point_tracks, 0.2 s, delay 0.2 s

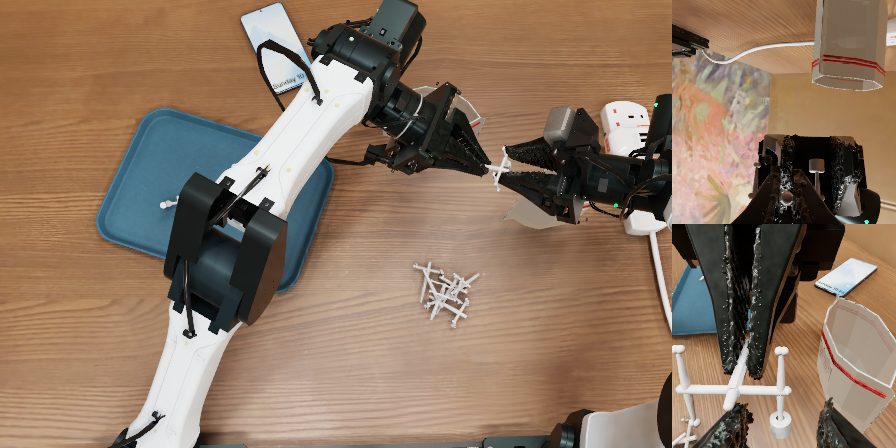R 214 -71 792, -84 -21 50, 40 -86 32, 28. L 171 -72 783, 83 48 27, 39 -86 33, 4. Camera 900, 0 -32 -95
0: (615.2, 183.4, 0.733)
1: (505.1, 182.7, 0.785)
2: (517.5, 149.8, 0.800)
10: (397.1, 111.8, 0.750)
11: (480.7, 156.1, 0.787)
12: (474.4, 172.6, 0.779)

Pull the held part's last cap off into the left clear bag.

0: (614.7, 183.5, 0.733)
1: (508.5, 173.3, 0.790)
2: (513.6, 159.7, 0.796)
10: (396.8, 111.9, 0.750)
11: (479.9, 157.3, 0.786)
12: (474.7, 171.1, 0.780)
